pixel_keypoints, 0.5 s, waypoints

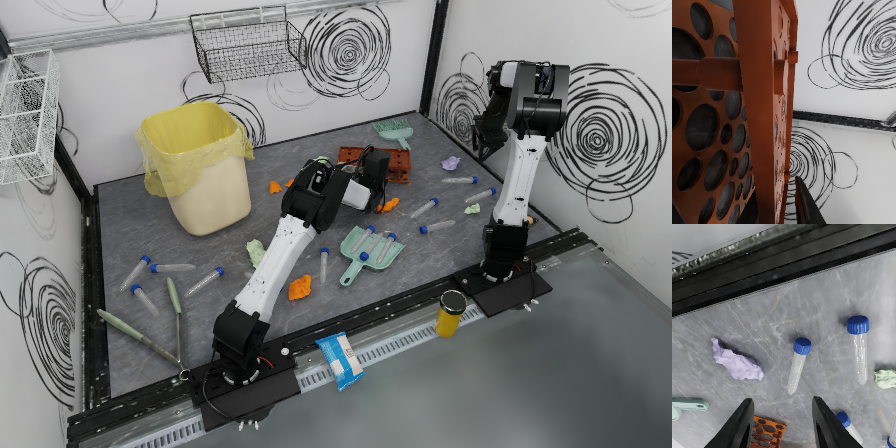R 411 -207 1210, -8 65 76, 11 76 -64, 40. L 113 -180 1247, 10 -52 85, 1 -85 -52, 18. Camera 792, 0 -72 -69

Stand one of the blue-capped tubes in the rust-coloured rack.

R657362527639407517643423518 L537428499538398503538408495
